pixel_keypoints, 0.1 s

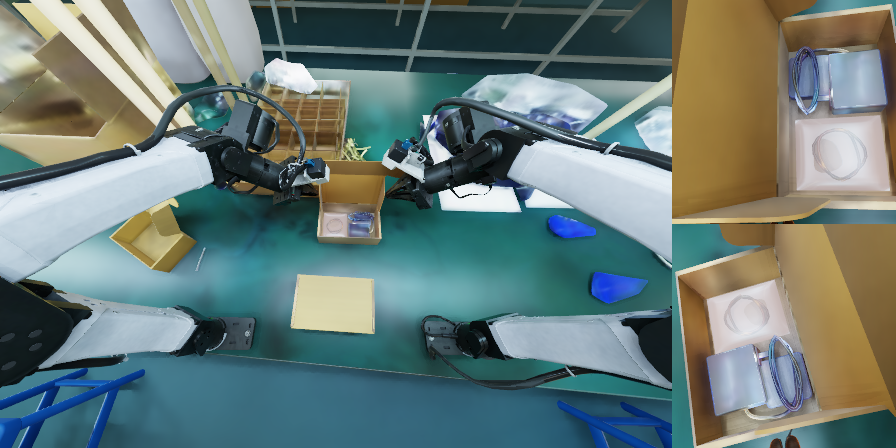R 135 -73 470, -68 18 71, 29 -83 49, 0. L -57 -80 479, 68 19 70, -3 97 -23, 0. Camera 554, -1 -40 -92

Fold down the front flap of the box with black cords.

R606429496554462494555448501 L432428492476458495477447495
